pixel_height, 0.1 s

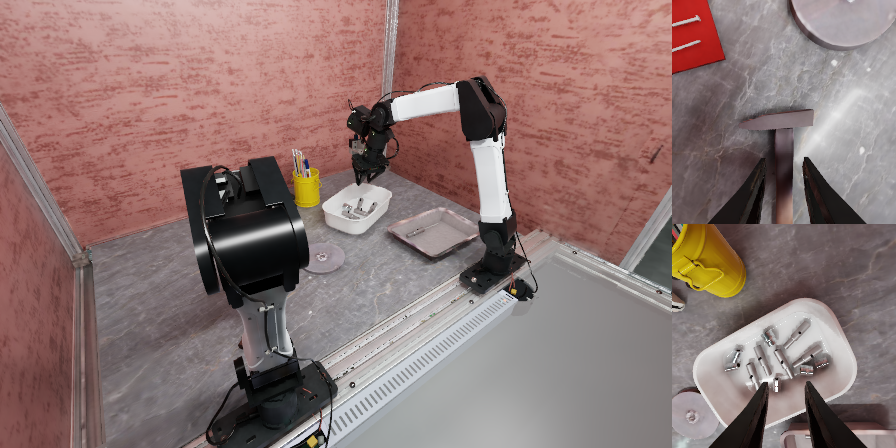R 90 434 916, -17 94 28, 88 2 47, 40. L -157 526 506, 11 92 37, 97 -2 -24, 39. Camera 561, 0 55 84, 100 0 0

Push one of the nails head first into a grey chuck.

R366181119490541492496 L262281061493470505496
